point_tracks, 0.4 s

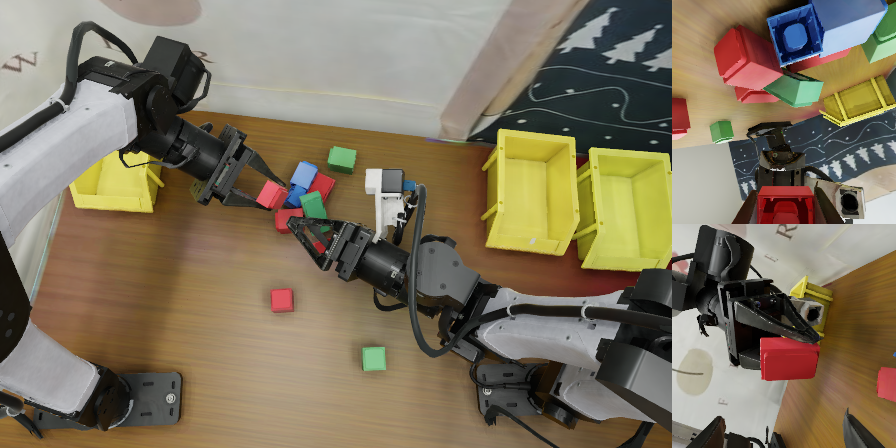R -37 2 608, -85 -45 25, 27 3 96, 70. L -89 -42 639, 76 41 51, 50 -86 -6, 31. Camera 728, 1 -27 -96
0: (389.8, 269.8, 0.577)
1: (295.0, 224.0, 0.564)
2: (317.8, 226.2, 0.651)
10: (188.7, 149.9, 0.577)
11: (279.5, 176.6, 0.637)
12: (260.7, 209.6, 0.640)

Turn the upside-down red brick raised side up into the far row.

0: (380.9, 261.8, 0.573)
1: (286.5, 213.2, 0.557)
2: (309.2, 216.7, 0.644)
10: (183.5, 153.2, 0.574)
11: (273.4, 188.2, 0.624)
12: (266.3, 201.7, 0.626)
